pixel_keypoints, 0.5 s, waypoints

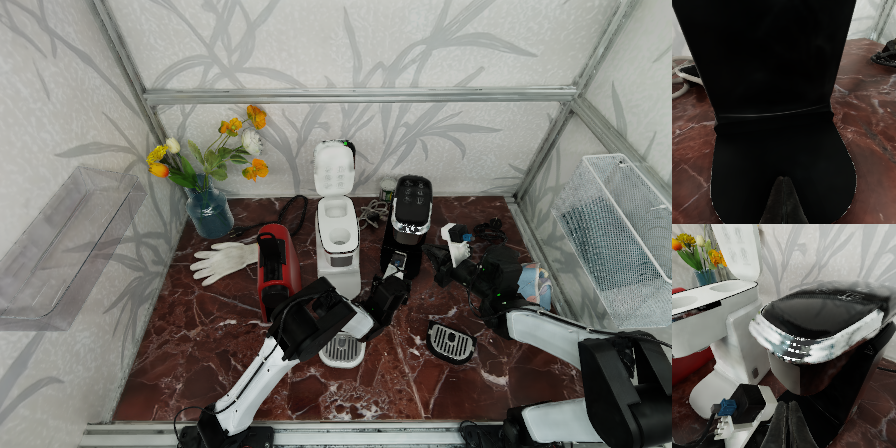R 224 60 828, -62 -46 64, 78 -46 42, 0. L 177 138 984, 36 -48 80, 93 27 -26, 0. Camera 861, -1 -65 -76

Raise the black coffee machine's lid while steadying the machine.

R632545483586507481593502481 L550615509563577510556574510
